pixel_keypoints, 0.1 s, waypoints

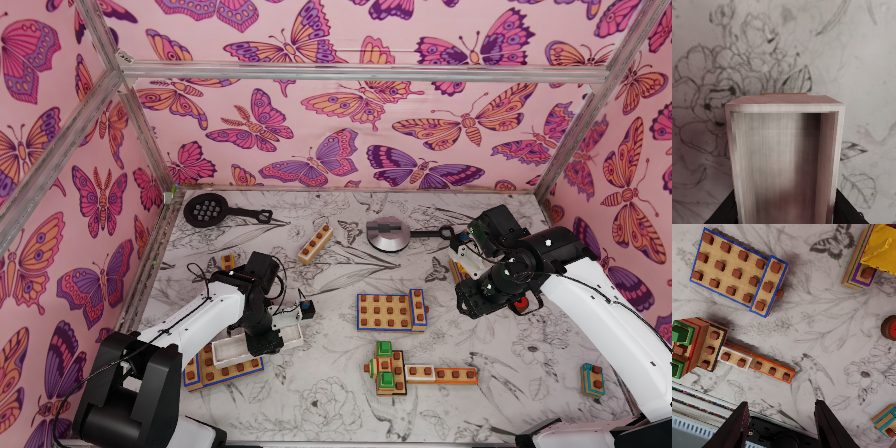R 262 152 745, -10 47 88, 92 -30 27, 48. L -141 255 857, 16 59 79, 29 74 -61, 52. Camera 879, 1 -64 -77

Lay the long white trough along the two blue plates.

R687593501640630505674617498 L426617478447669488442633477
